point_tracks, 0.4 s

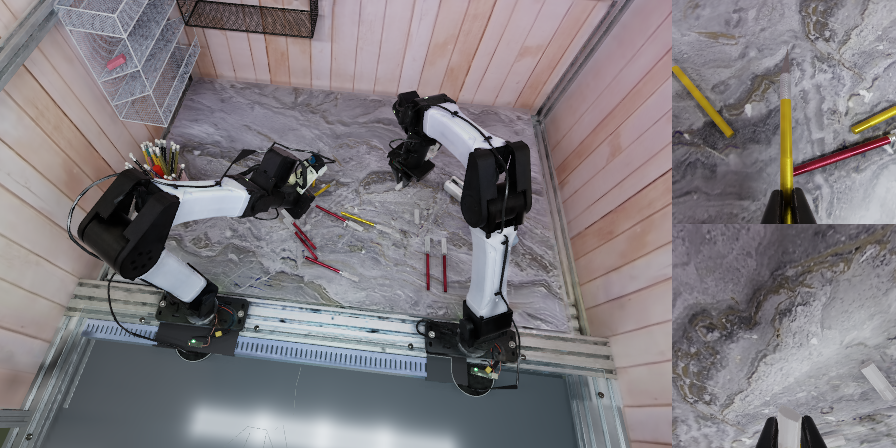R 175 -111 950, -7 50 86, 69 65 -32, 11. L -67 -69 928, 48 -3 88, 67 66 -34, 6. Camera 850, 2 -47 -88
0: (414.9, 150.3, 0.847)
1: (398.7, 177.9, 0.955)
2: (407.5, 185.1, 0.945)
10: (280.7, 195.2, 0.823)
11: (312.9, 200.4, 0.923)
12: (306.3, 193.7, 0.932)

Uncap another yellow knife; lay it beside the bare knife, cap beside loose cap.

0: (418.4, 151.6, 0.863)
1: (403.1, 183.3, 0.963)
2: (410.2, 185.9, 0.960)
10: (284.8, 184.4, 0.844)
11: (306.3, 180.9, 0.956)
12: (299.5, 178.1, 0.959)
